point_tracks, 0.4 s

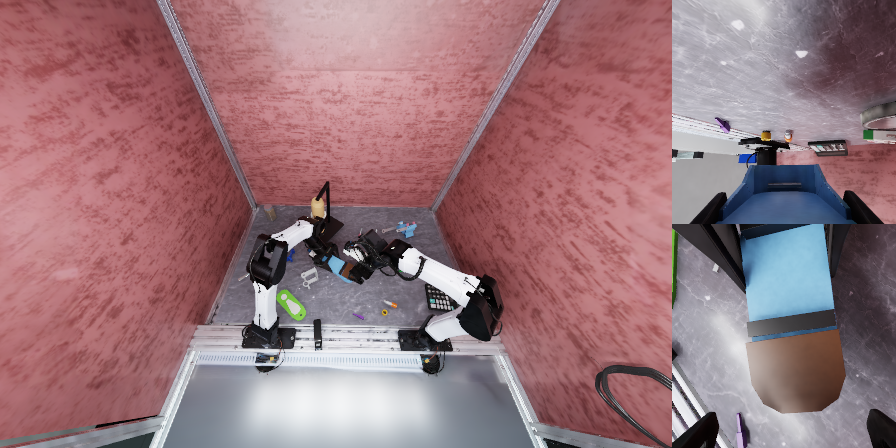R 85 193 775, -44 47 77, 59 -49 64, 88. L -8 181 848, 60 74 31, 51 -65 56, 68. Camera 873, 1 -64 -77
0: (373.8, 261.6, 0.683)
1: (349.4, 279.6, 0.741)
2: (363.1, 262.6, 0.809)
10: (317.3, 245.5, 0.811)
11: (339.1, 256.9, 0.872)
12: (329.0, 271.9, 0.823)

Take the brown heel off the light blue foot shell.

0: (372.8, 263.3, 0.676)
1: (349.2, 279.3, 0.746)
2: (361.3, 258.8, 0.805)
10: (317.4, 245.3, 0.811)
11: (336.9, 260.0, 0.861)
12: (331.5, 268.1, 0.835)
